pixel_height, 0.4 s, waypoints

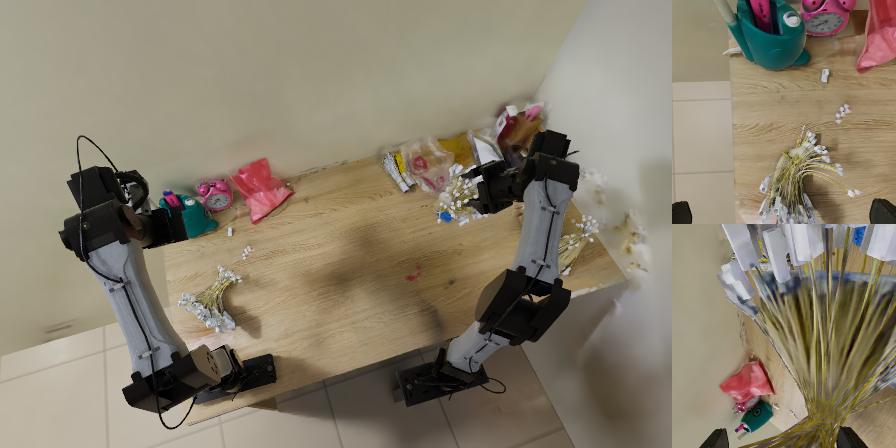R 302 737 479, -45 76 46, 29 62 -73, 57. L -365 689 342, -11 90 42, 96 -2 28, 92. Camera 992, 0 89 46, 100 0 0

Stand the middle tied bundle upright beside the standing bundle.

R486190219467554518460 L159232304
